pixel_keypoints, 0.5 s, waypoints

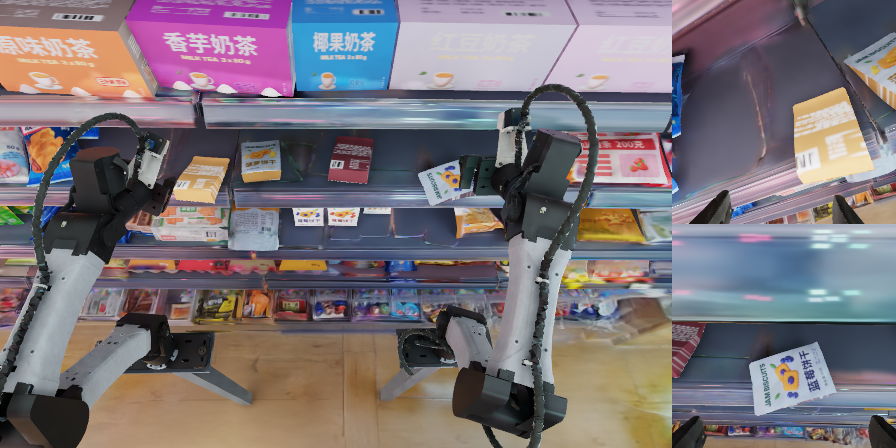R 286 -119 729, -4 -47 88, 100 -1 3, 93. L -359 -99 772, 1 -46 89, 88 42 21, 60. Camera 1111, 2 -49 -87

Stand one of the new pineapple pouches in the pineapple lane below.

L362450593381417571369390560
